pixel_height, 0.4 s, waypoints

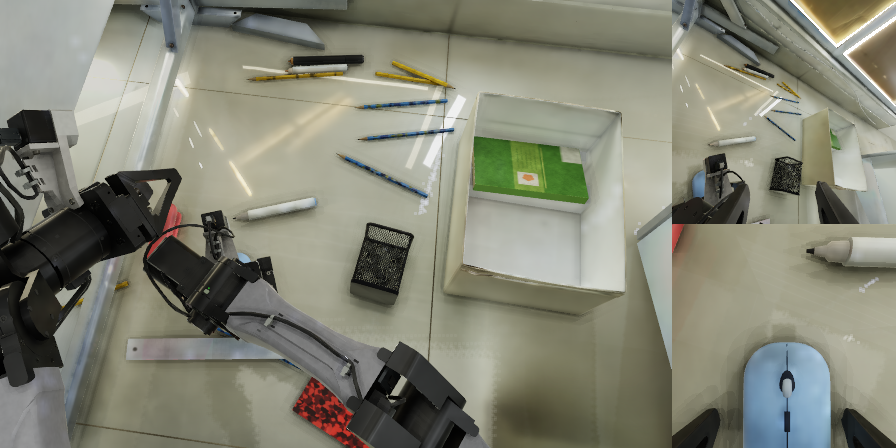R -162 825 227, -9 92 38, 97 0 23, 87. L -188 500 241, 44 48 76, 78 -63 -5, 50. Camera 845, 0 93 37, 100 0 0

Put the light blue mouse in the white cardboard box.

R234284019501501500501 L154185345500500500501
